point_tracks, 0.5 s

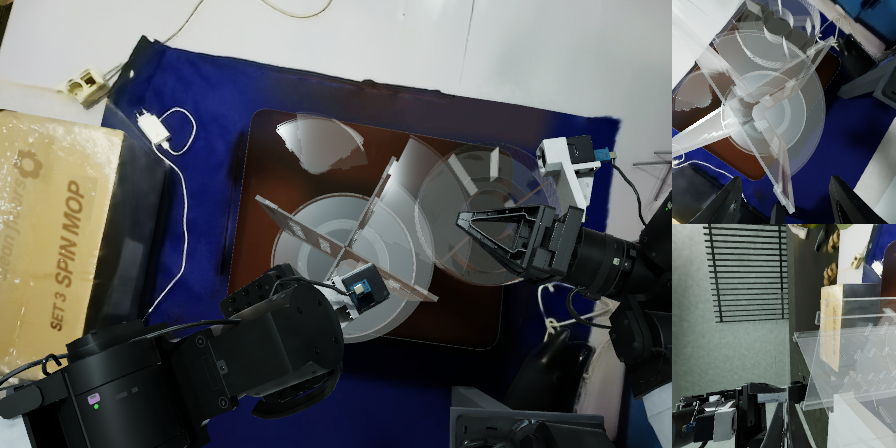R 133 -2 495, -92 -31 22, 16 21 96, 3. L -20 94 503, 42 -6 91, 46 88 -15, 64. Camera 835, 0 -16 -99
0: (593.4, 261.7, 0.468)
1: (470.3, 219.5, 0.484)
2: (467.9, 224.6, 0.506)
10: (248.0, 351.5, 0.395)
11: (335.0, 354.3, 0.497)
12: (297.6, 279.9, 0.510)

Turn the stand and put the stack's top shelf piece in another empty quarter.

0: (589.1, 263.9, 0.478)
1: (468.1, 222.8, 0.496)
2: (466.1, 227.9, 0.515)
10: (251.3, 345.6, 0.438)
11: (326.5, 329.3, 0.542)
12: (301.8, 288.5, 0.549)
